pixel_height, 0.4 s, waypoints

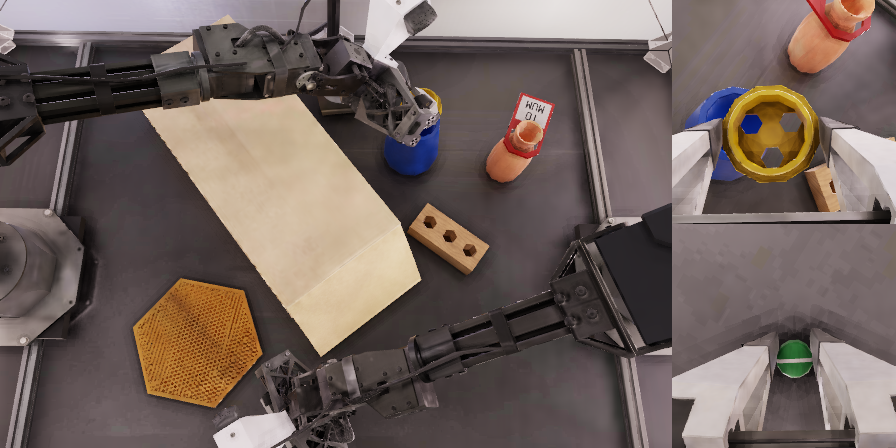R -60 751 -42, -34 91 -23, -54 1 84, 18. L 112 588 348, 68 71 19, 51 -27 -82, 52. Camera 773, 1 95 30, 100 -1 0

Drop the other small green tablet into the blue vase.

R333364092500522502485 L403101231456462462486
